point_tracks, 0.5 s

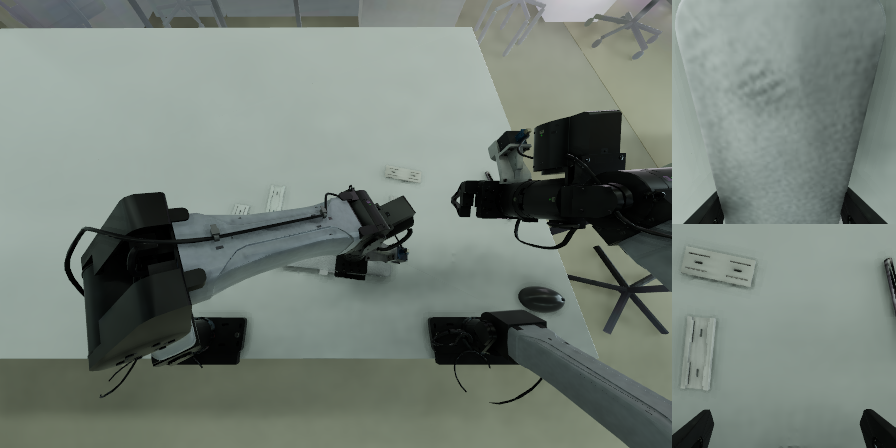R 302 -51 454, 1 -10 99, 100 2 -1, 94. L 36 84 532, 0 36 93, -11 93 -36, 72. Camera 558, 0 -36 -93
0: (528.3, 199.6, 0.334)
1: (451.3, 199.7, 0.454)
2: (505.3, 200.6, 0.453)
10: (354.3, 244.5, 0.421)
11: (348.8, 276.5, 0.516)
12: (352.2, 240.1, 0.549)

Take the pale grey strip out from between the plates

0: (528.3, 199.5, 0.334)
1: (451.2, 199.8, 0.454)
2: (505.4, 200.6, 0.453)
10: (354.2, 245.3, 0.431)
11: (348.4, 280.4, 0.523)
12: (351.7, 236.8, 0.563)
